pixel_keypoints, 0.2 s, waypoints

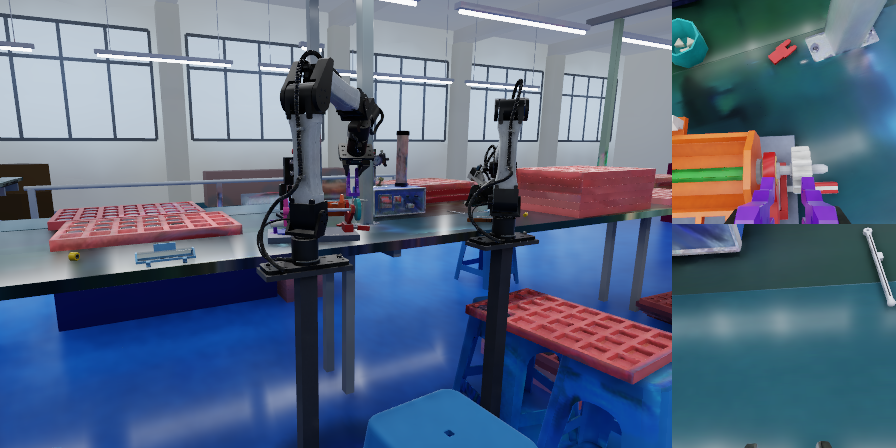R 518 -77 1619, -40 43 81, 90 0 44, 26. L 52 -161 1315, -9 63 77, 99 -1 12, 35. Camera 288, 0 -98 -18

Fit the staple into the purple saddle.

R662444510640466518648465512 L526376512522416516516417518
